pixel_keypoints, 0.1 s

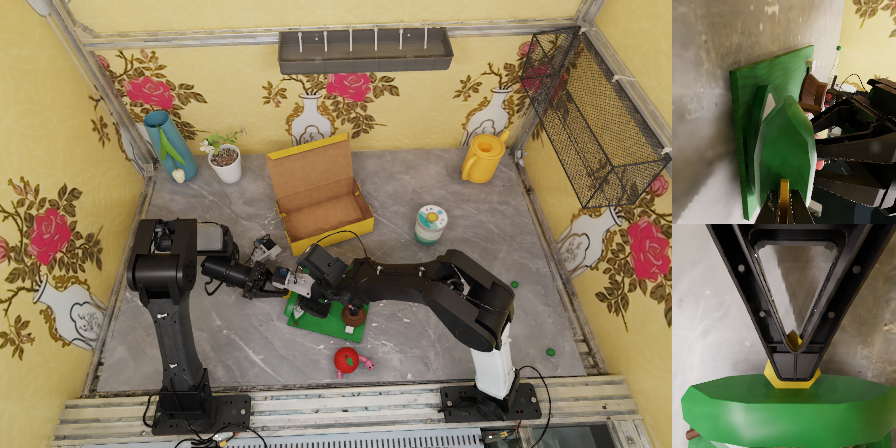R -80 185 943, -52 36 78, 24 -81 53, 16. L -130 165 942, 91 38 14, 31 -45 -84, 4. Camera 919, -2 -55 -84

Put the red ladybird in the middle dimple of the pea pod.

R492595499465619501469603497 L401574500448599503446602497
